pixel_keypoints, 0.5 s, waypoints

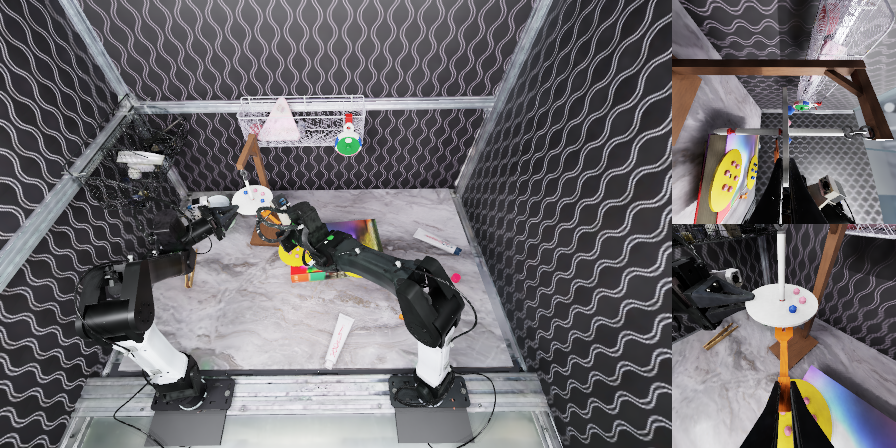R -156 6 826, -61 -22 76, 72 -54 43, 12. L -302 -43 857, 73 -54 43, -1 -64 -77, 5. Camera 867, -1 -63 -78

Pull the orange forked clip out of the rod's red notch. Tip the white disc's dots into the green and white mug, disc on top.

R496524471465515468470508464 L363510498400475502401481494
